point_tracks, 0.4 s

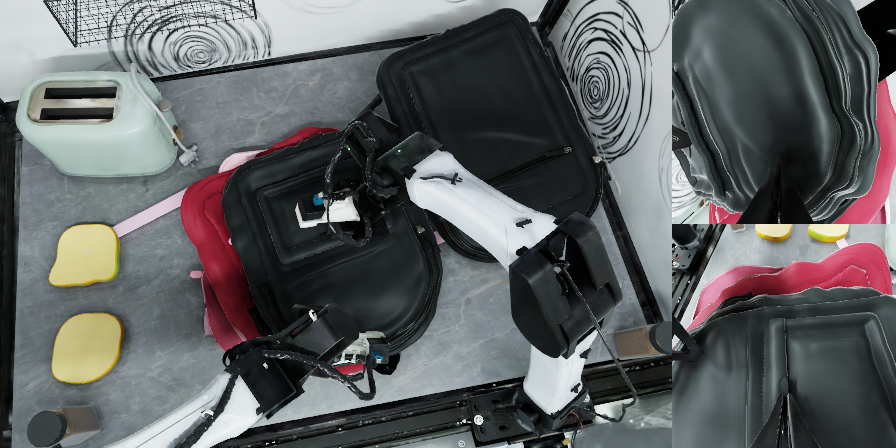R -1 15 840, -52 46 72, -29 -89 36, 7. L -14 161 812, 28 -14 95, -5 99 16, 0. Camera 894, 0 -33 -95
0: (376.3, 197.0, 0.754)
1: (337.7, 240.0, 0.835)
2: (333.1, 225.8, 0.845)
10: (302.7, 351.2, 0.698)
11: (327.3, 328.6, 0.814)
12: (327.9, 316.9, 0.810)

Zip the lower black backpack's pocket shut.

0: (407.1, 188.9, 0.754)
1: (366.3, 230.0, 0.839)
2: (362.5, 219.4, 0.846)
10: (298.6, 353.9, 0.708)
11: (320.3, 334.0, 0.825)
12: (321.2, 322.3, 0.822)
